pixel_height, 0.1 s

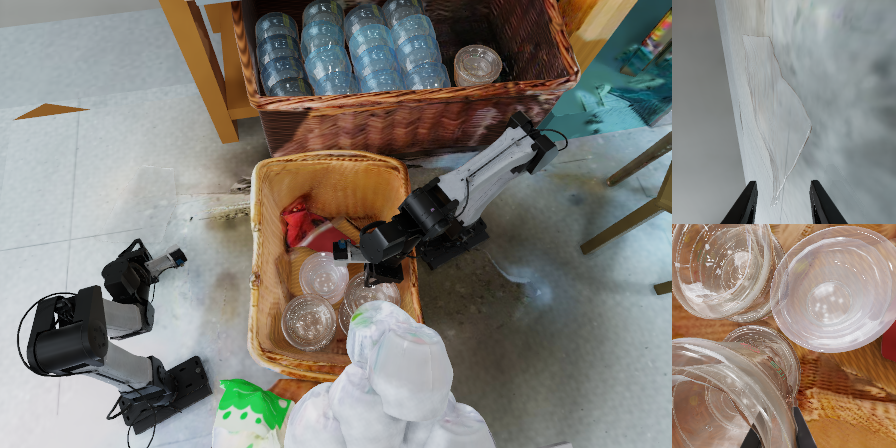R 72 905 242, -37 88 -31, -2 32 95, 18. L -503 1034 360, -27 44 86, 13 90 -42, 39. Camera 1079, 0 92 38, 100 0 0

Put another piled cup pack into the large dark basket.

R368265222489510502482 L138250071504501501501
